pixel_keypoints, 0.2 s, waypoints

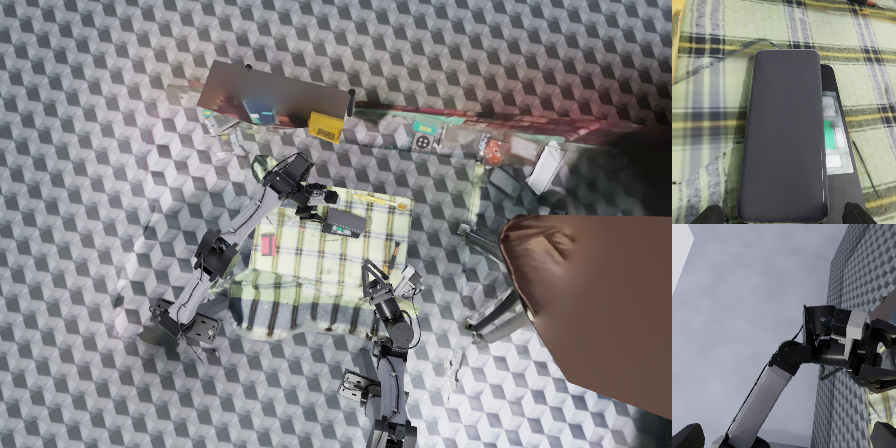R 83 110 1097, -43 -90 1, 13 -4 99, 92. L -29 -37 1303, 67 43 60, -26 90 -35, 66. Camera 1331, 0 -5 -100

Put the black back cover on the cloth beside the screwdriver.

R551625500530568500533559500 L465456496490500498496467494
